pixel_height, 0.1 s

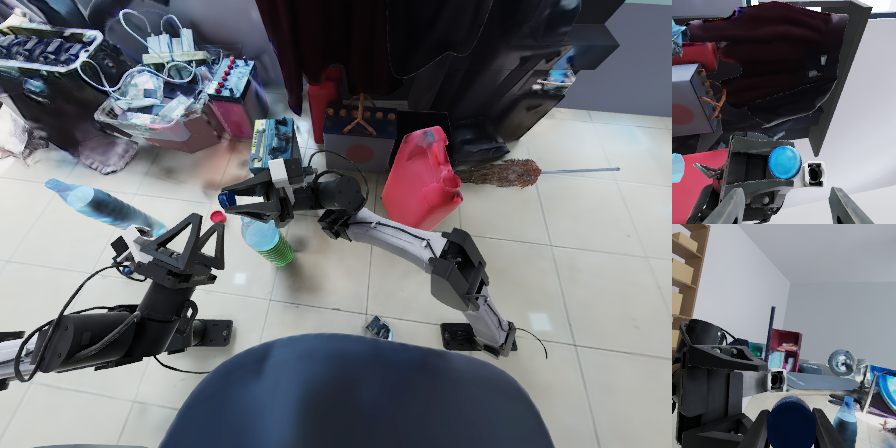R -175 324 177, -83 -47 -31, -25 -18 95, 29. L -211 329 133, 38 -19 91, -2 -98 -19, 57. Camera 725, -1 92 38, 100 1 0

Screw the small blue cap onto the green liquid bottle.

R231196405498503502494 L206226396500500500499
